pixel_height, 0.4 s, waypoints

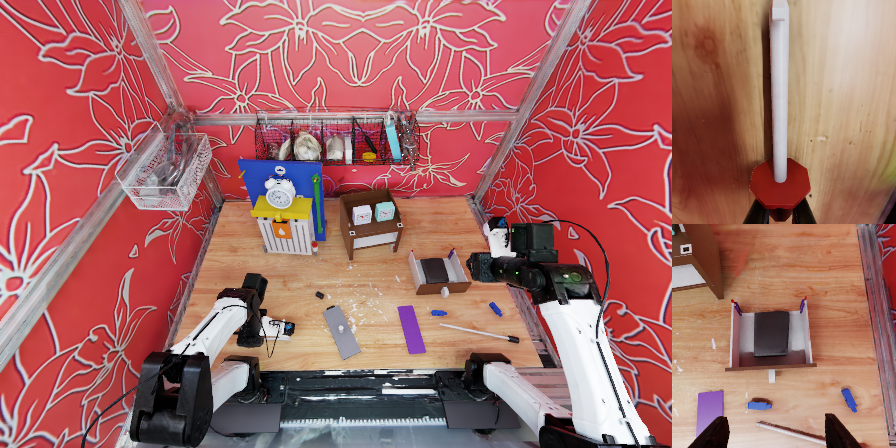R 368 594 384, -1 77 64, 100 0 1, 59. L -246 834 283, -9 100 0, -1 0 -100, 13. Camera 862, -1 75 66, 100 1 0

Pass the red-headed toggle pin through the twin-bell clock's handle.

R481264267500500500500 L253331055504492505487
